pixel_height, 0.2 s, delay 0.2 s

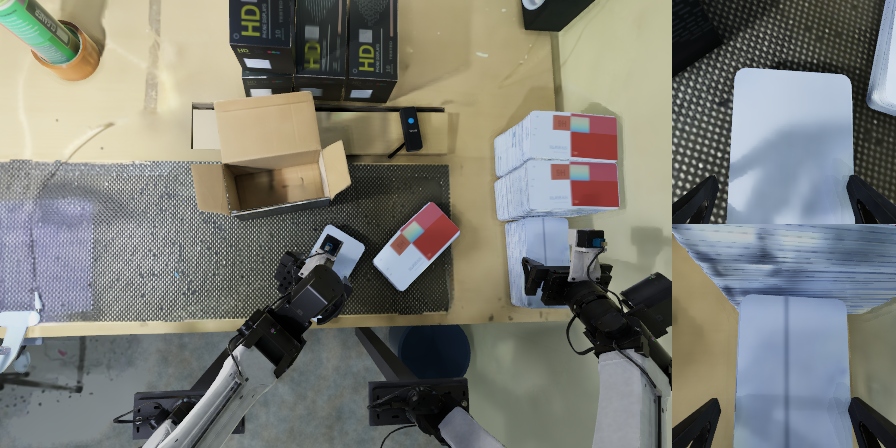R 484 671 -11, 8 84 54, 100 -10 1, 94. L 38 729 -25, 33 85 41, 87 -10 -49, 95. Camera 769, 9 99 9, 100 -9 0

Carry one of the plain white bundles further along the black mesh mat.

R547262085497500503501 L322270034499501501501
